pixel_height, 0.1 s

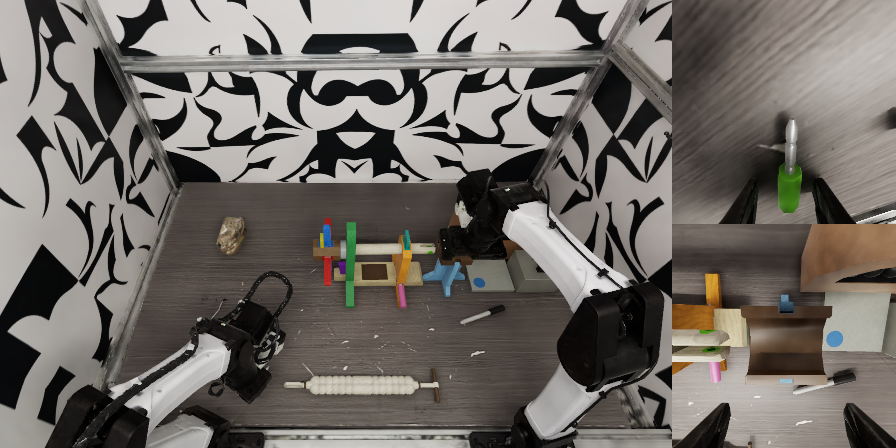R 282 711 489, 0 97 24, 100 -1 2, 80. L -190 868 252, -1 100 -1, 80 0 -59, 38. Camera 882, 0 78 63, 100 0 0

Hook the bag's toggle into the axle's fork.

R463255171500500500499 L251386013500500499501
